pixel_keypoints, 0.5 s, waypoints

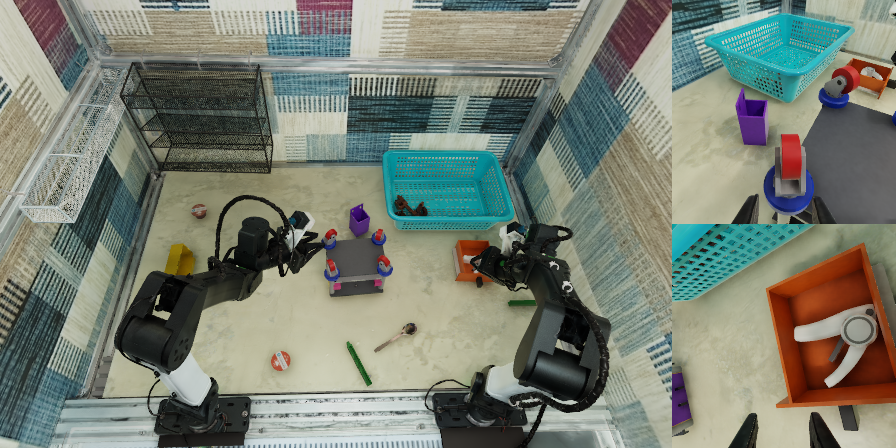R 363 102 1019, -31 1 95, 84 48 27, 31. L -48 43 990, 80 -23 56, 54 67 -50, 30. Camera 982, 1 -57 -82

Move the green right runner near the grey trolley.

R690554501655554512669584487 L438545500485535502477516498
